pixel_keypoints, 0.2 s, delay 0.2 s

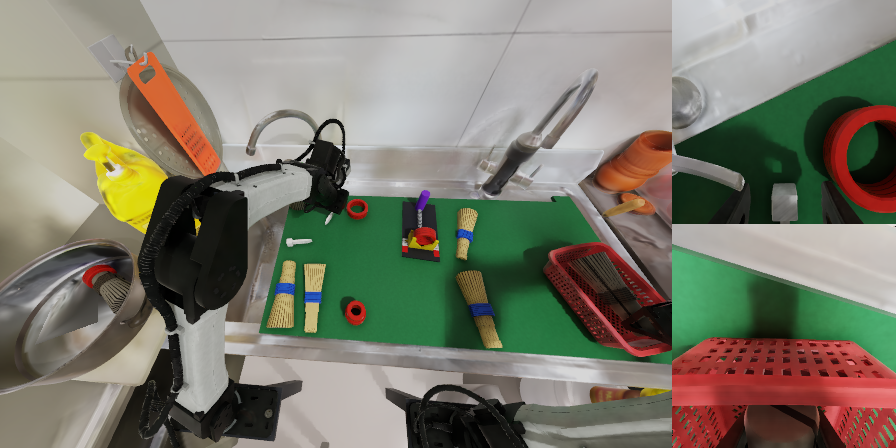R 614 201 441, 1 47 88, -98 20 -10, 36. L 1 -66 667, 28 11 95, 87 38 -31, 43. Camera 556, -3 -56 -83

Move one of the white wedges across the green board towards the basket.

R873643538798649524790652532 L487460522507480521493471516
